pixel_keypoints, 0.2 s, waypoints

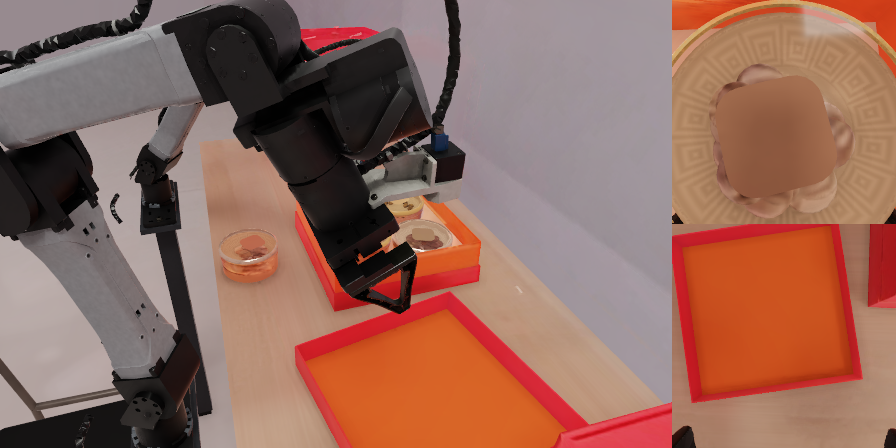R 42 45 471, 43 67 60, 30 52 -80, 92. L 33 -3 913, 10 99 3, -97 10 -23, 87. Camera 586, 1 -84 -54

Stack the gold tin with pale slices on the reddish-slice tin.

R489437499523520503567629497 L504359465491460467533452459
